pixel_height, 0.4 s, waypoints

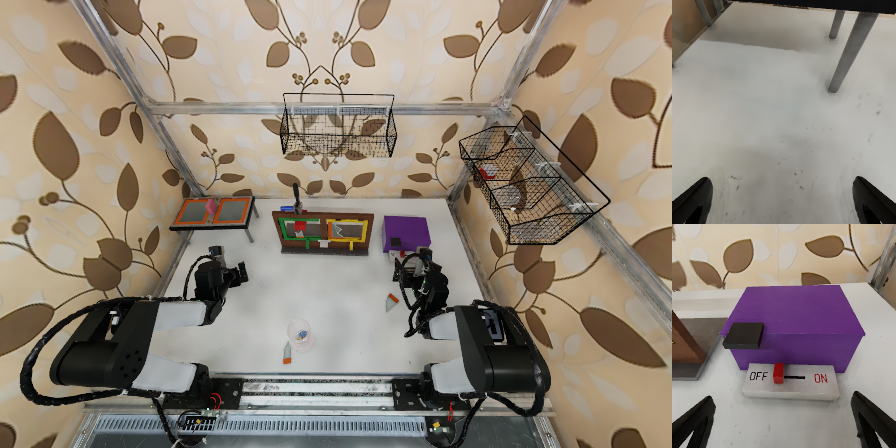R 253 714 416, -2 28 96, 100 3 1, 98. L -380 753 417, -17 53 83, 98 0 20, 97. Camera 801, 0 78 63, 100 0 0

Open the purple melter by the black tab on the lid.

R400258069500507498439 L231263064503515507451
